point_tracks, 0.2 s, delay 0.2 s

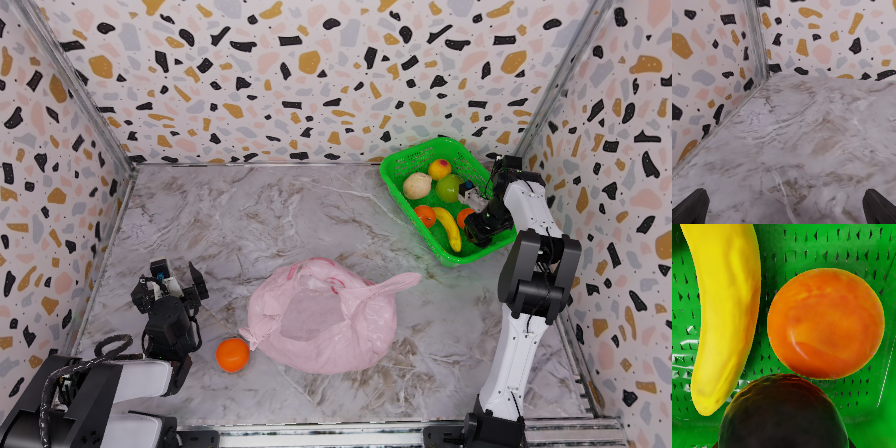R 365 27 1042, -5 45 89, 90 -37 23, 48. L -367 109 889, -39 -65 65, 92 -26 29, 94. Camera 924, 1 -56 -83
0: (496.9, 212.2, 0.935)
1: (467.3, 239.6, 1.034)
2: (489.1, 229.5, 1.050)
10: (175.7, 317.6, 0.810)
11: (195.2, 266.3, 0.906)
12: (140.9, 281.5, 0.872)

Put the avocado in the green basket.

0: (494.6, 214.9, 0.942)
1: (461.0, 242.5, 1.039)
2: (488.1, 229.9, 1.061)
10: (175.6, 317.6, 0.810)
11: (195.2, 266.2, 0.905)
12: (140.8, 281.4, 0.872)
